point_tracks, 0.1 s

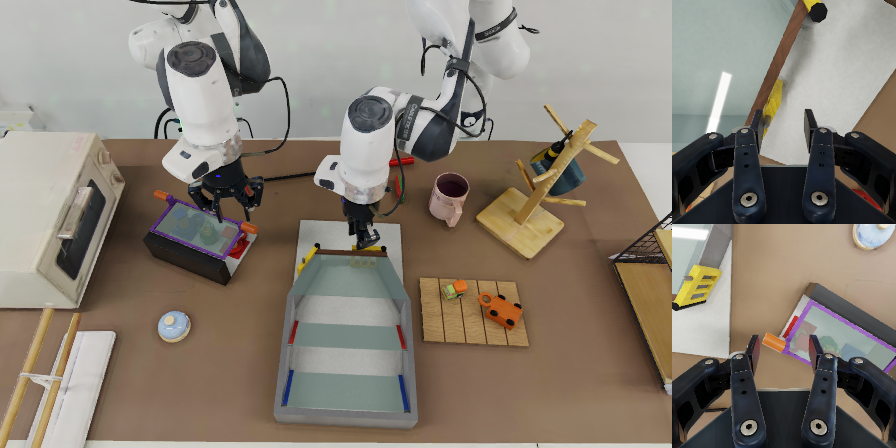R -205 -16 861, -1 64 77, -99 8 -7, 50. L 47 31 934, -1 59 81, -39 -75 54, 38. Camera 886, 1 -58 -82
0: (222.5, 172.0, 0.769)
1: (251.8, 214.6, 0.863)
2: (216.7, 217.2, 0.858)
10: (360.8, 203.5, 0.837)
11: (352.0, 227.9, 0.950)
12: (363.1, 248.4, 0.918)

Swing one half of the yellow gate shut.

0: (222.4, 171.9, 0.769)
1: (251.7, 214.6, 0.863)
2: (216.7, 217.2, 0.858)
10: (360.6, 202.8, 0.840)
11: (351.9, 226.9, 0.953)
12: (363.1, 247.2, 0.922)
